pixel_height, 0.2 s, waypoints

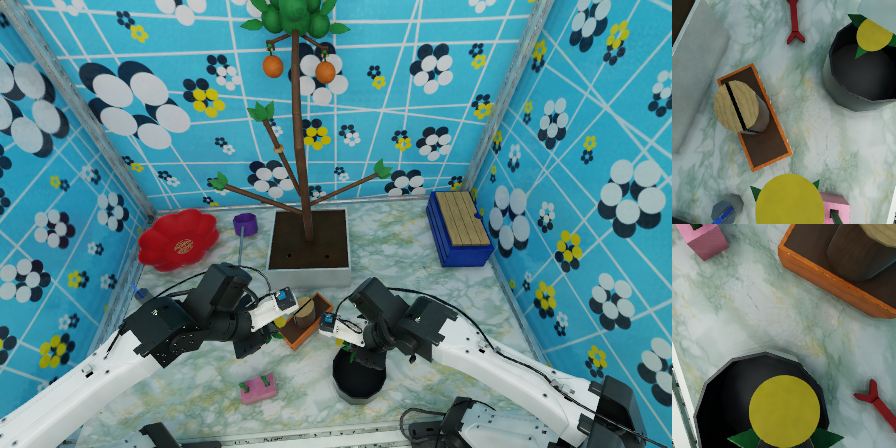R 33 689 237, -43 89 13, 23 -3 97, 9. L -133 629 255, 50 82 28, 39 8 -92, 9. Camera 839, -1 76 65, 100 1 0

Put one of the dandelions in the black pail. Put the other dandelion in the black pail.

R354358097497499498491 L272330215500501499492
